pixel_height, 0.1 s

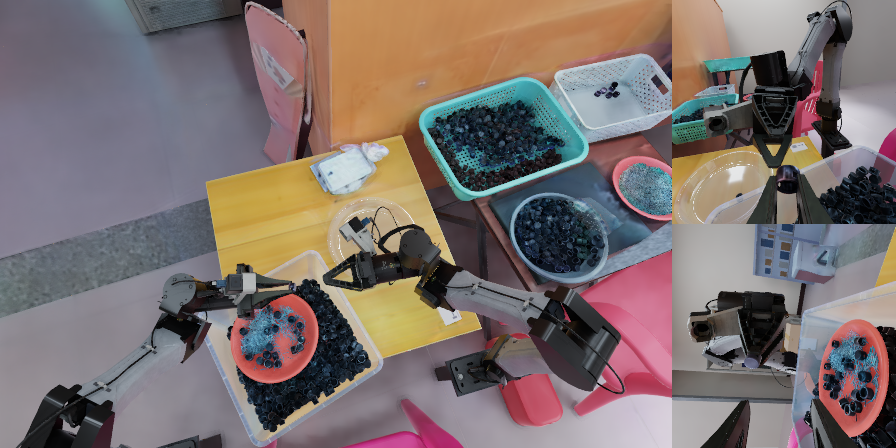R -13 775 204, -98 8 -18, 5 99 16, 44. L -95 751 180, 99 -4 10, 10 7 -99, 15. Camera 966, 0 92 39, 100 0 0

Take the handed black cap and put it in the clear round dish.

R326284198483509505501 L288287201490499501495
